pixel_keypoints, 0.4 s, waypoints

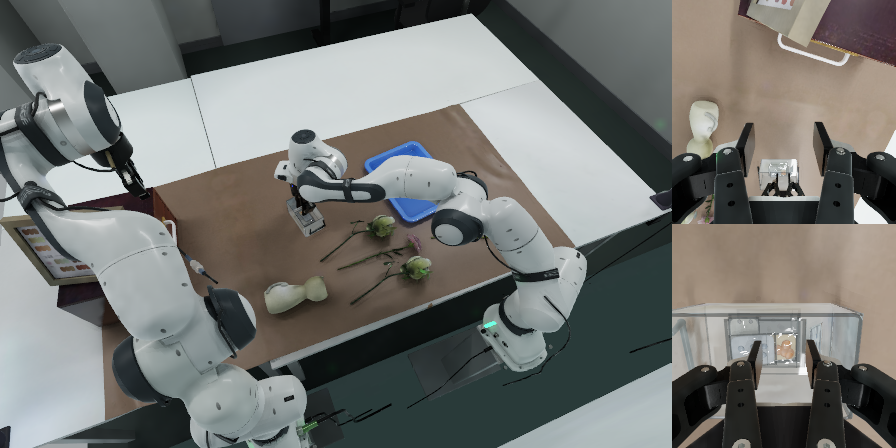R -123 -56 1307, -9 57 82, -54 -72 44, 38. L -458 -84 848, 0 52 86, -54 -72 44, 49. Camera 1150, 0 -51 -86

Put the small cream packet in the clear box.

R467441489470481491463467488 L280394500302431502311463498
